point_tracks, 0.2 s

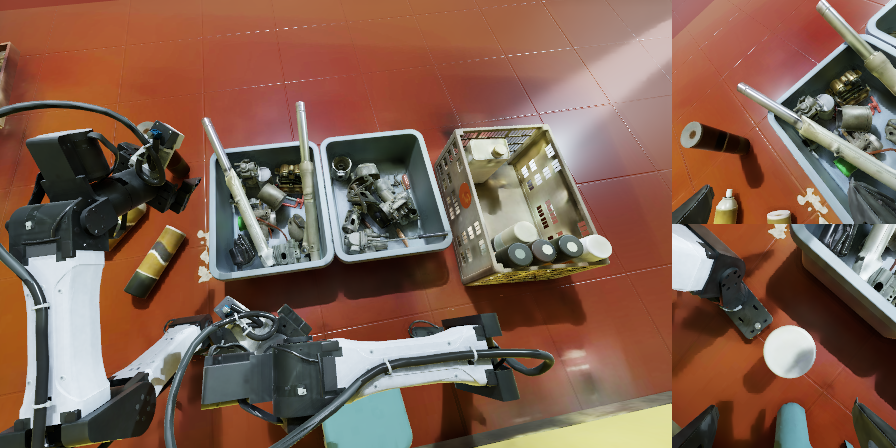R -130 212 537, -37 10 92, 64 -69 33, 87. L -315 -108 564, 15 -46 88, 82 55 15, 88. Camera 818, 2 -37 -93
0: (277.9, 359.9, 0.426)
1: (244.3, 362.7, 0.519)
2: (286.0, 315.3, 0.555)
10: (126.2, 190.7, 0.459)
11: (199.1, 184.6, 0.572)
12: (149.4, 152.7, 0.556)

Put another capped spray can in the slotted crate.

0: (274.2, 358.8, 0.443)
1: (245.3, 359.7, 0.540)
2: (285.8, 313.9, 0.571)
10: (126.2, 190.7, 0.459)
11: (199.3, 184.8, 0.572)
12: (149.3, 152.7, 0.556)
